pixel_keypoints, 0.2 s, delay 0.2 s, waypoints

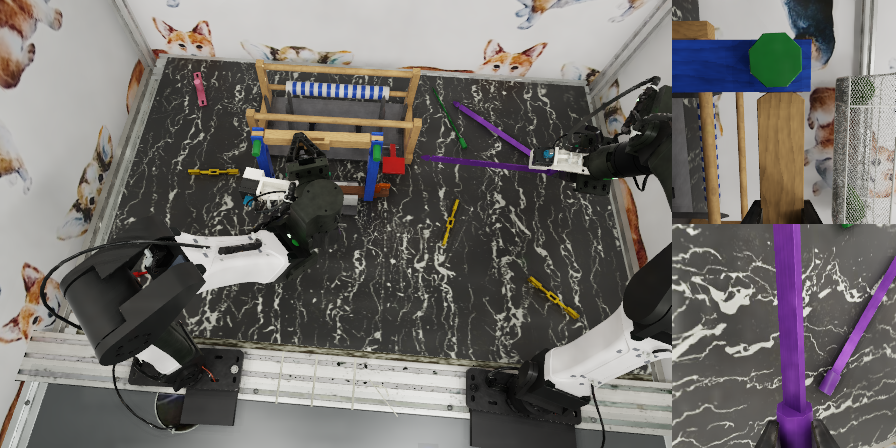R 436 -103 784, -21 0 98, 12 -99 3, 17. L -63 -143 705, -23 -88 41, 0 -42 -91, 20. Camera 801, 1 -40 -92

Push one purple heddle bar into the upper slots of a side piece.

R777413426719406434721390425 L479466500464373513464384487
